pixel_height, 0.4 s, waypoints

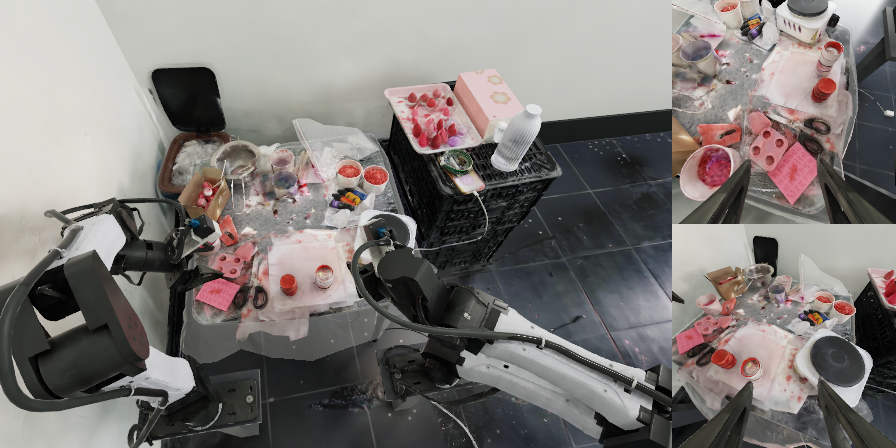R 58 633 332, -42 51 75, 87 0 49, 63. L -252 674 346, 64 72 28, 42 -1 -91, 63. Camera 775, 0 84 54, 100 0 0

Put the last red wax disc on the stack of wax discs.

R366258142500500500499 L213262101500502499499
